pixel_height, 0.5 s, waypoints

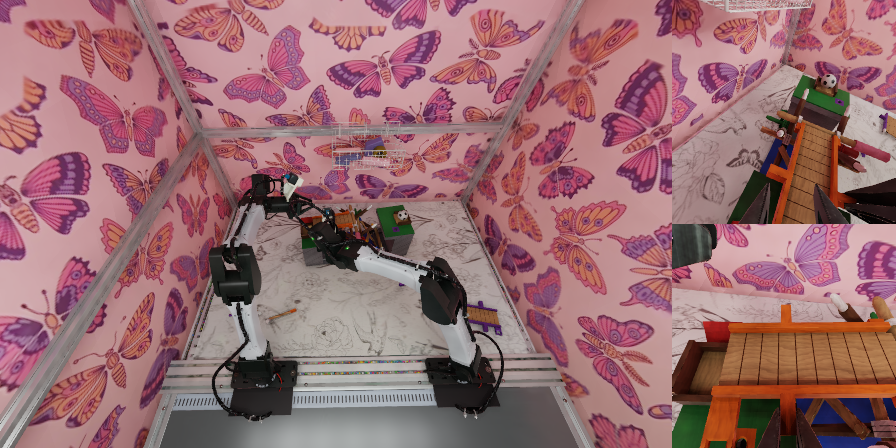R -36 696 539, -13 49 86, 99 -1 16, 10. L -101 628 616, 90 29 31, 39 -24 -89, 29. Camera 886, -1 77 64, 100 1 0

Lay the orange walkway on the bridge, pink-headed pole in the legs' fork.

R330233179500503496490 L310204259500500500501
